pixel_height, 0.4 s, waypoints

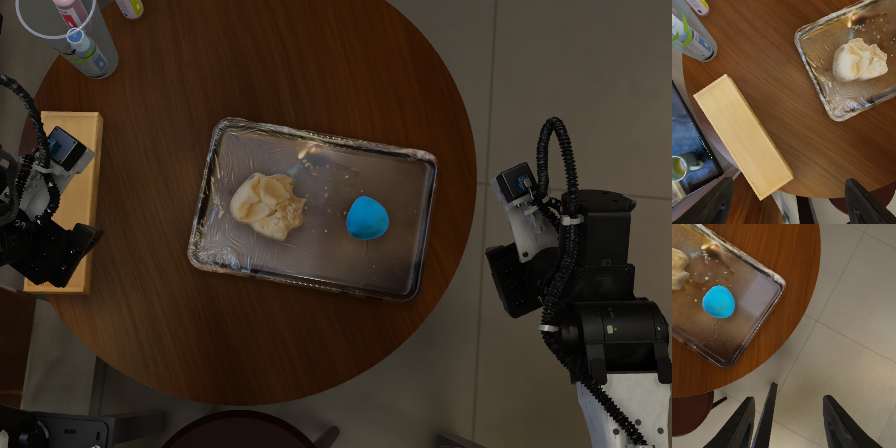R 196 912 150, -19 87 45, 91 0 41, 49. L -292 886 180, 27 89 36, 81 -1 -58, 78. Camera 1091, 0 98 19, 100 0 0

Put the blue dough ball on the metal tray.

done
